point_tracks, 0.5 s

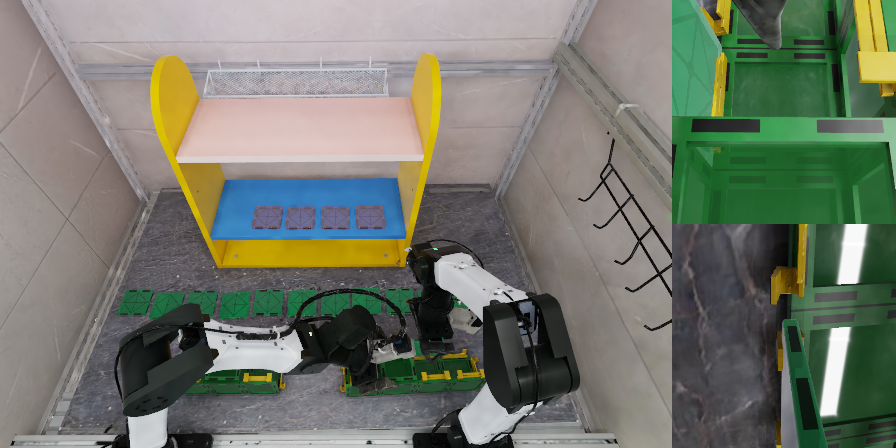R 204 263 841, 2 79 61, 6 61 -79, 93. L 116 303 800, 75 40 53, 5 77 -64, 81. Camera 888, -1 -64 -77
0: (433.9, 305.4, 0.768)
1: (420.4, 320.4, 0.885)
2: (432.9, 363.2, 0.796)
10: (349.2, 353.2, 0.736)
11: (393.4, 389.9, 0.767)
12: (386.8, 342.3, 0.832)

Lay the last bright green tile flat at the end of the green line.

0: (434.4, 305.6, 0.766)
1: (420.9, 320.7, 0.884)
2: (433.4, 363.7, 0.793)
10: (349.2, 353.1, 0.736)
11: (393.0, 386.7, 0.771)
12: (387.2, 345.0, 0.828)
